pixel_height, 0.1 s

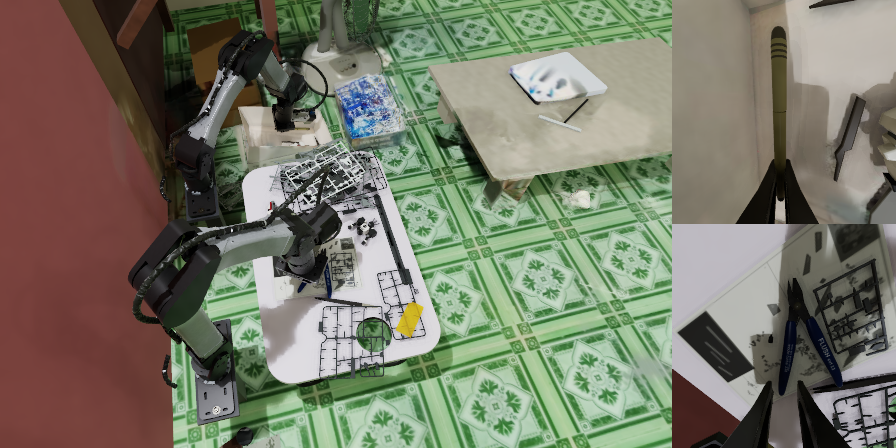R -69 923 440, 3 99 12, 93 2 -37, 27. L -193 1154 1135, -18 95 25, 21 29 -93, 9. Camera 1223, 0 85 53, 100 0 0

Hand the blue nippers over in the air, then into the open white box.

R308273295504515495499 L284128066502500498495
